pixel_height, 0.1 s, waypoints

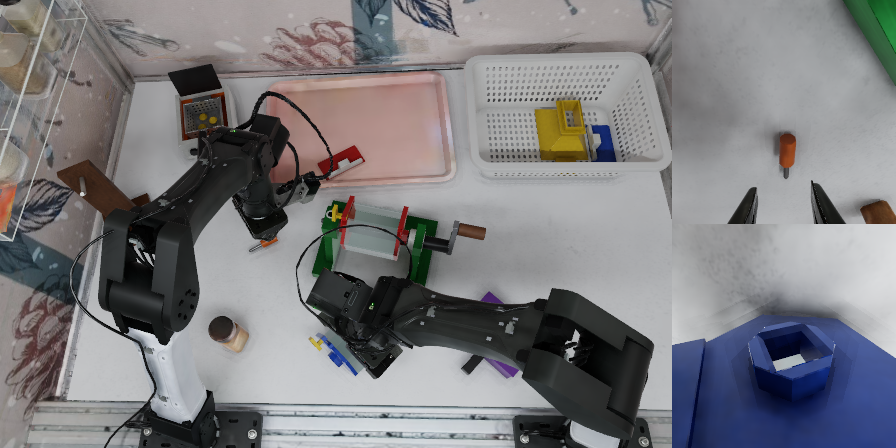R -41 866 160, -24 97 -1, 68 16 -71, 86. L -204 845 367, -9 99 -8, 51 -2 -86, 36. Camera 905, -8 91 40, 100 8 0

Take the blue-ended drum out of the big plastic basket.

R354341039500501499464 L264228060501500500499
